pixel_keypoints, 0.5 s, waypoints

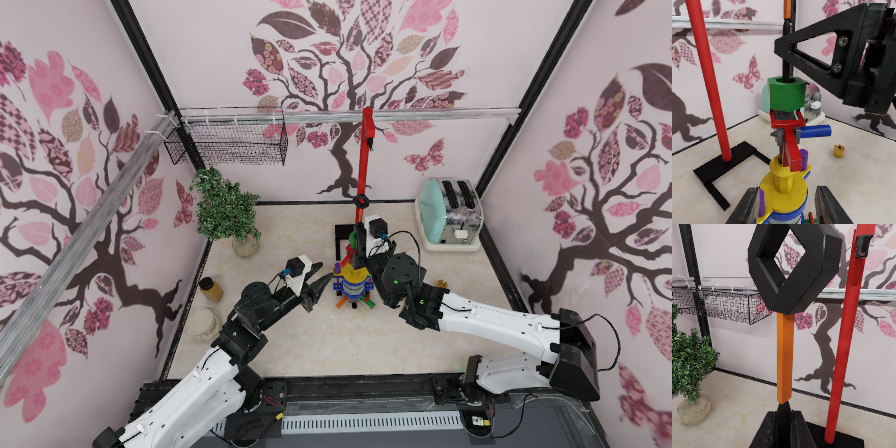R 59 12 671, -35 -75 56, 94 -27 23, 7. L -32 120 681, 75 -49 44, 66 57 -48, 34. Camera 894, -1 -65 -76

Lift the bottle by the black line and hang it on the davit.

R527573500518509511526508503 L448615500495584497480560503
